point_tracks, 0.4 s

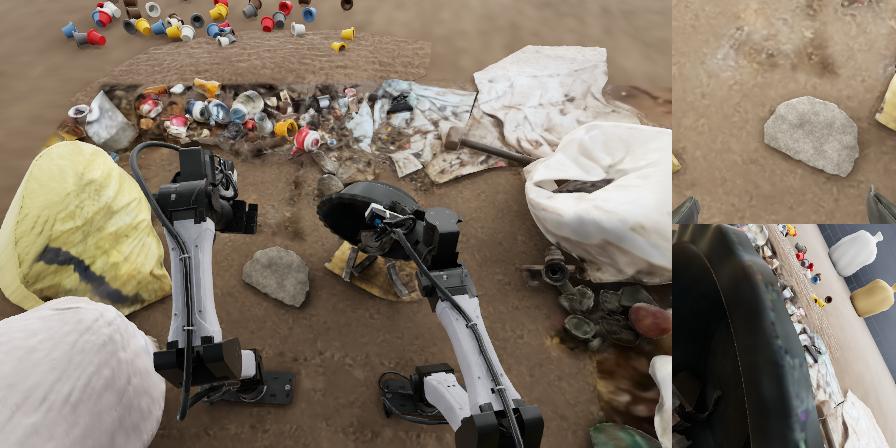R 132 -35 833, -34 -58 74, 46 -79 -41, 20. L -229 -7 803, 3 11 99, 100 4 -3, 92. Camera 964, 0 -57 -82
0: (420.8, 241.2, 0.744)
1: (389.2, 215.9, 0.841)
2: (398.5, 201.7, 0.825)
10: (211.9, 213.2, 0.683)
11: (257.1, 221.9, 0.801)
12: (206.9, 219.6, 0.804)

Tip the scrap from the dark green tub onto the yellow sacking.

0: (408.5, 274.5, 0.738)
1: (386.6, 234.4, 0.823)
2: (390.7, 228.3, 0.811)
10: (211.9, 213.2, 0.683)
11: (257.1, 221.8, 0.801)
12: (206.9, 219.5, 0.804)
